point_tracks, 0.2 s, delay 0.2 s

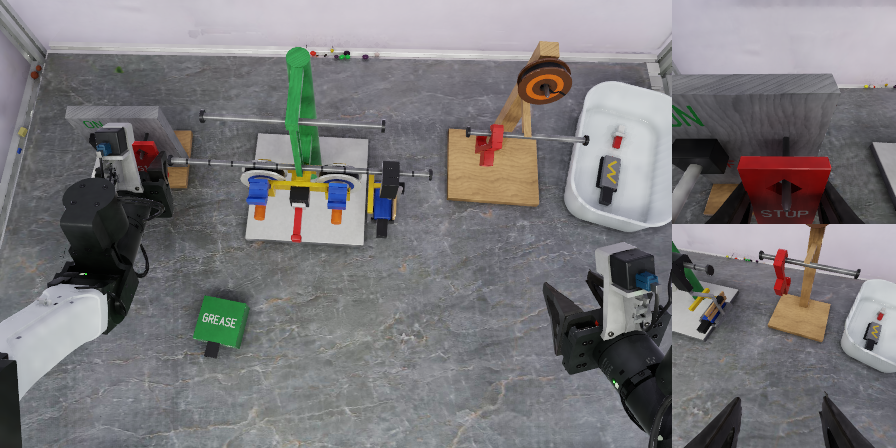R 275 73 611, -19 -60 78, 97 -22 7, 50. L -281 -97 777, 0 -76 65, 100 0 0, 44. Camera 817, 0 -33 -94
0: (638.7, 371.0, 0.518)
1: (543.9, 293.7, 0.609)
2: (600.7, 279.8, 0.614)
10: (124.1, 219.9, 0.699)
11: (167.3, 158.7, 0.777)
12: (124.3, 158.5, 0.777)

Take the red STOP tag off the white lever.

0: (638.6, 371.2, 0.518)
1: (543.7, 293.9, 0.609)
2: (600.7, 279.9, 0.614)
10: (125.6, 213.8, 0.704)
11: (166.4, 153.6, 0.782)
12: (128.3, 153.3, 0.782)
